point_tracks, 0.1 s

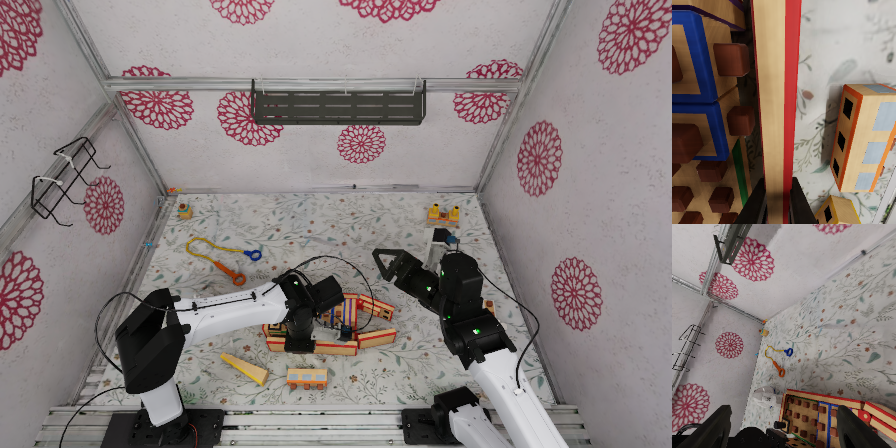R 113 76 725, -57 -40 72, 60 38 70, 77. L -77 290 833, 2 62 78, -6 78 -62, 16. Camera 890, -1 -63 -77
0: (432.1, 290.2, 0.639)
1: (377.0, 252.3, 0.691)
2: (399.5, 266.4, 0.759)
10: (299.7, 322.7, 0.739)
11: (304.0, 349.2, 0.822)
12: (305.6, 334.7, 0.844)

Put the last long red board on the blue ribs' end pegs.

0: (432.0, 290.3, 0.639)
1: (377.0, 252.3, 0.691)
2: (399.5, 266.4, 0.759)
10: (299.8, 320.0, 0.742)
11: (303.9, 343.8, 0.830)
12: (304.8, 335.8, 0.842)
